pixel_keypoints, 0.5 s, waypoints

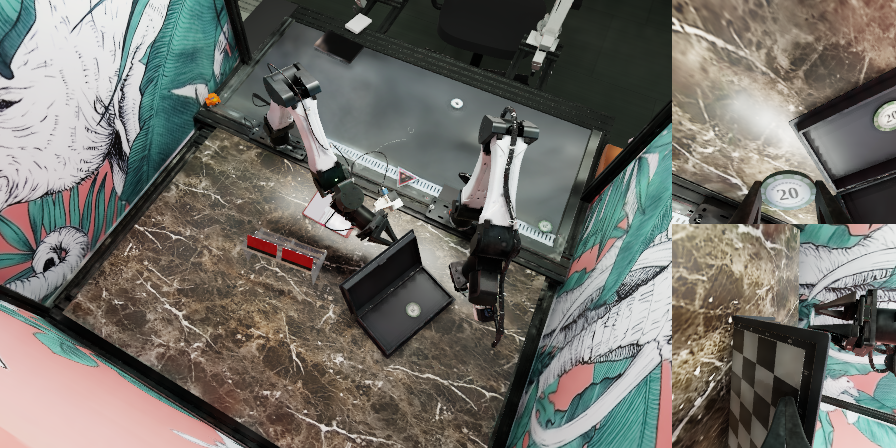R 151 50 1145, 78 61 10, 30 -24 -93, 0. L 321 152 1106, 1 47 88, -99 14 -7, 39. Camera 1150, -1 -45 -89

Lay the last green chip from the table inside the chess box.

R522486500556530500559528500 L601577552583605547601597549
